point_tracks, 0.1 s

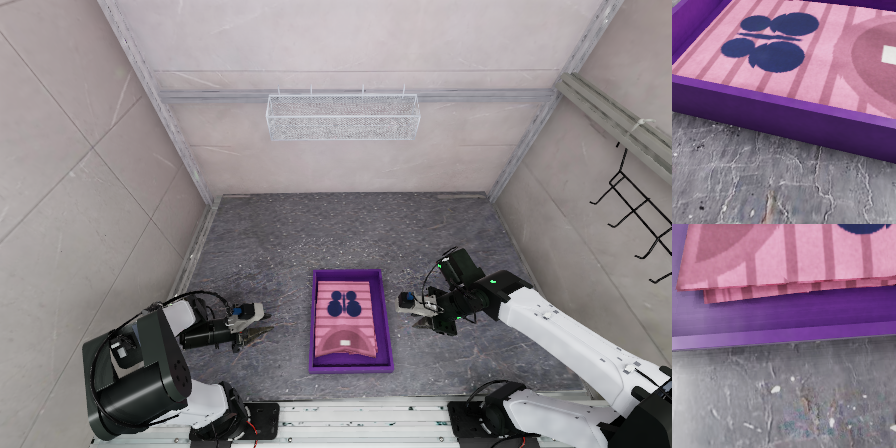R 204 244 685, -49 52 70, 7 -77 63, 27. L -179 260 713, 86 2 51, 32 77 -56, 30. Camera 801, 0 -64 -77
0: (454.3, 305.4, 0.602)
1: (417.8, 329.7, 0.671)
2: (415.7, 311.3, 0.700)
10: (218.7, 331.0, 0.652)
11: (269.6, 332.1, 0.699)
12: (266.3, 313.7, 0.727)

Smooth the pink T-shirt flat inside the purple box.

0: (466.1, 302.7, 0.628)
1: (423.9, 327.3, 0.678)
2: (419.6, 308.9, 0.709)
10: (218.7, 331.1, 0.652)
11: (269.7, 332.2, 0.699)
12: (266.3, 313.6, 0.727)
